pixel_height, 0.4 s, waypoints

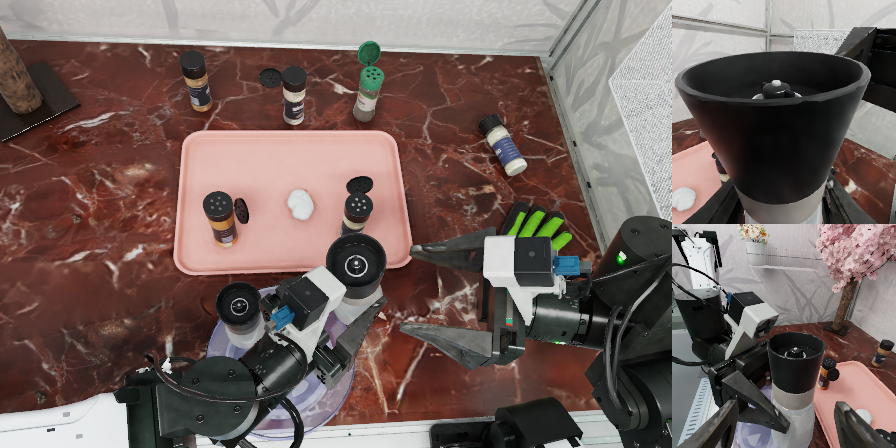R 117 414 140, -97 14 18, 17 -3 98, 70. L 69 475 159, 71 0 70, 70 -10 -71, 52. Camera 711, 9 89 44, 100 -10 0

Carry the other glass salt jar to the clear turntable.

R429269273507508498501 L316311205497473505459
